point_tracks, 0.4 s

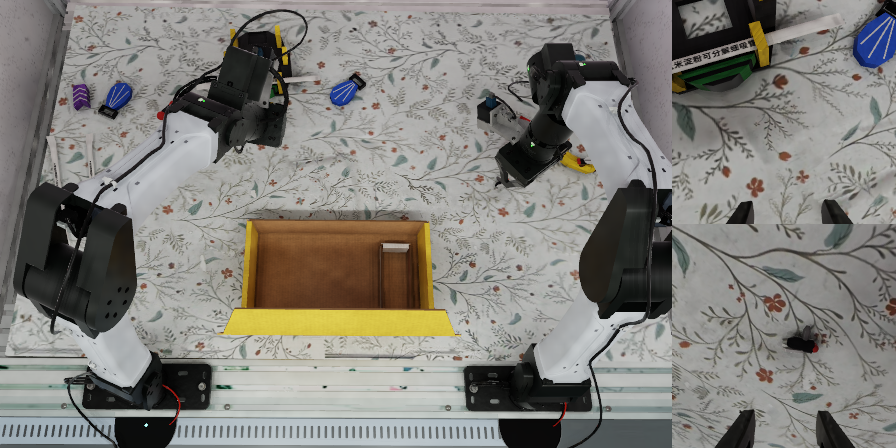R 305 -83 862, -2 38 92, 79 -56 25, 39. L -117 -178 876, 18 -21 96, 97 21 -13, 36. Camera 867, 1 -31 -95
0: (544.2, 137.1, 0.751)
1: (503.5, 184.4, 0.855)
2: (528.0, 166.0, 0.869)
10: (243.5, 121.9, 0.761)
11: (283.5, 123.9, 0.872)
12: (252.7, 118.0, 0.880)

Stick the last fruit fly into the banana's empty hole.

0: (570.5, 157.1, 0.745)
1: (508.5, 180.2, 0.854)
2: (532.6, 161.7, 0.868)
